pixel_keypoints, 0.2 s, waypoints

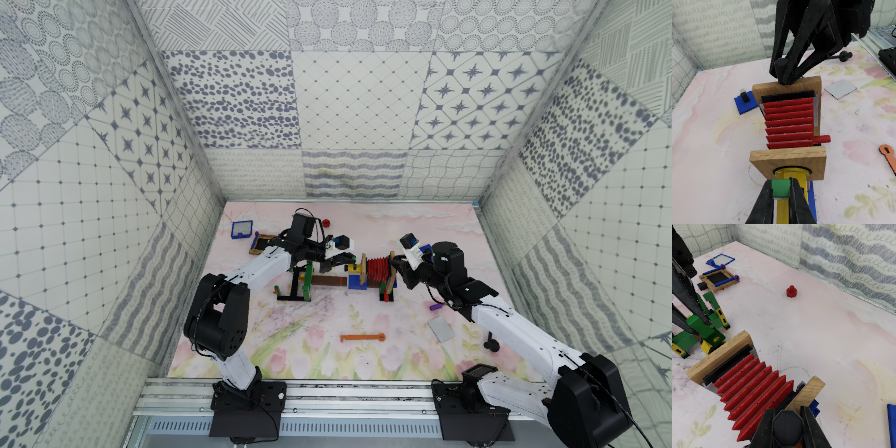R 182 111 817, -57 -19 80, 75 -52 41, 17. L 46 107 830, 92 22 33, -4 88 -47, 11. Camera 906, 0 -62 -78

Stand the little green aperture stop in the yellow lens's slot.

R594576500558557504562552496 L479544497515561506515552500
